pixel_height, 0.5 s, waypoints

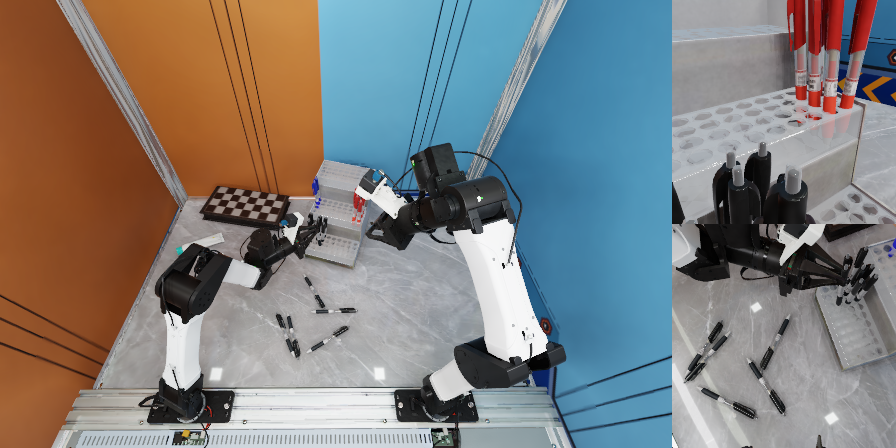R 81 481 390, -57 74 36, 56 3 83, 27. L -70 724 588, 79 1 61, 61 1 -79, 15. Camera 878, 0 76 65, 100 0 0

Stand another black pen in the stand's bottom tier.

R375230397500500500501 L317231134488500509485
